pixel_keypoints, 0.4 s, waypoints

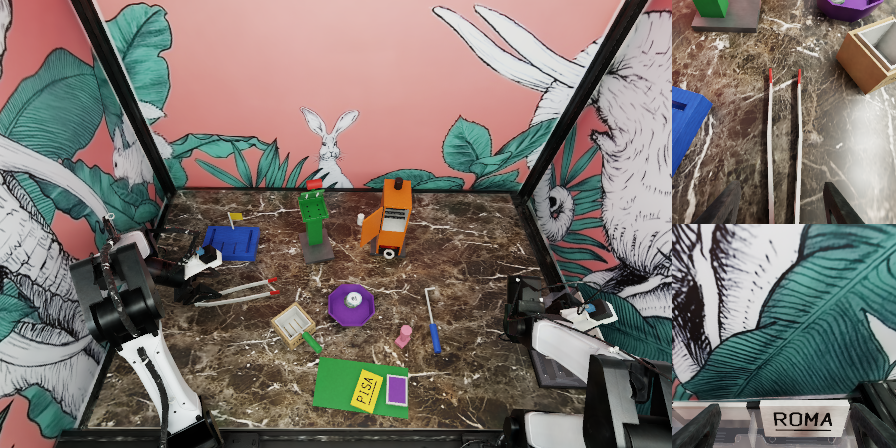R 540 227 784, 98 13 15, -1 80 -60, 93. L -301 150 932, 70 31 64, 26 73 -64, 59. Camera 887, 2 -64 -77

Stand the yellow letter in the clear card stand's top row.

R706663493747634494772717480 L332574500381612497379569502
